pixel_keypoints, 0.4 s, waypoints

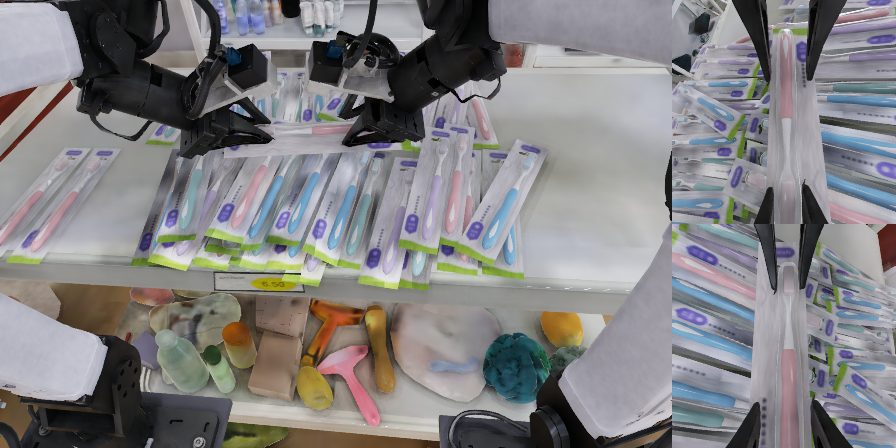R 18 -121 560, -63 28 72, -5 -95 32, 33. L -93 -117 560, 76 16 63, 6 95 -32, 17. Camera 417, -5 -69 -72

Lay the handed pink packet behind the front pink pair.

R631262458551365480557306486 L306303513402362526399331525
